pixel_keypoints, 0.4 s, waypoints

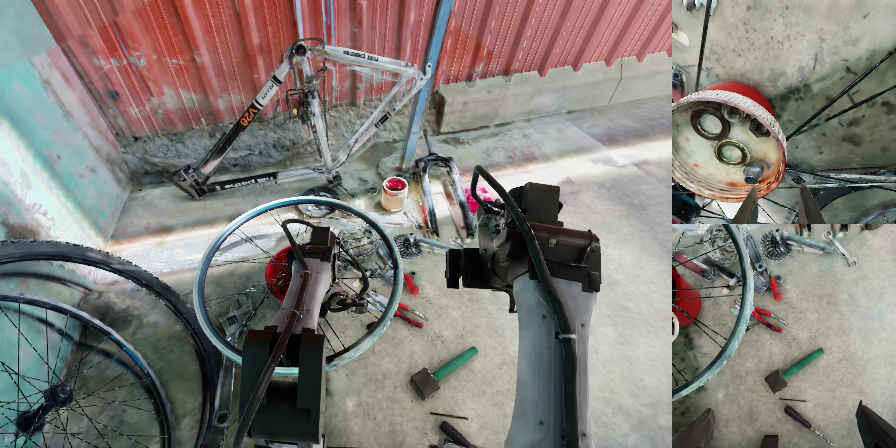R 255 93 590, 4 24 97, 100 3 -5, 92. L -46 196 789, -6 53 85, -24 82 -52, 24. Camera 924, -3 -68 -73

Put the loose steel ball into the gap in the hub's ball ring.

L486594513482633511486612507
